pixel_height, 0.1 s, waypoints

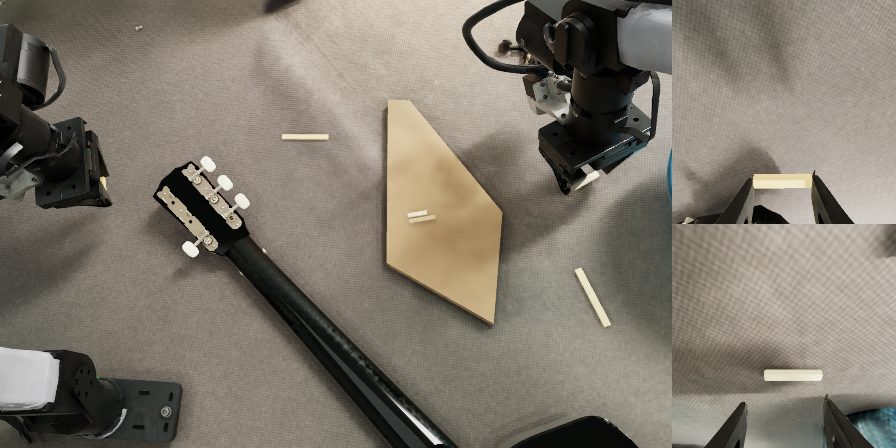R 195 670 282, 10 97 -20, 89 1 45, 51. L -414 631 292, 0 100 4, -22 -4 98, 38. Camera 706, -15 93 33, 99 16 0

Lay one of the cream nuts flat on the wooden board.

R586176036502500499501 L124172106506525503493
